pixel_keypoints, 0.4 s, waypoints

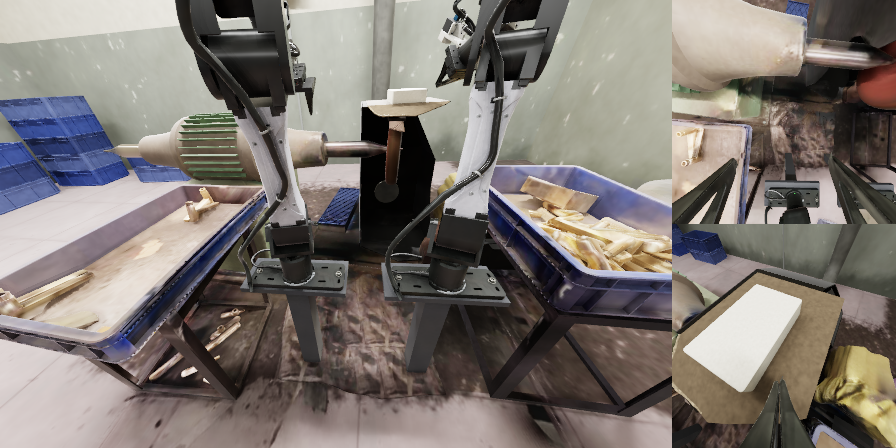R 303 -413 627, -31 10 95, 91 -26 32, 0. L -113 -289 546, 9 49 86, 99 0 -11, 92. Camera 703, -6 -84 -54

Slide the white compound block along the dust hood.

R628254510589305507595304508 L439253545484310530447337548
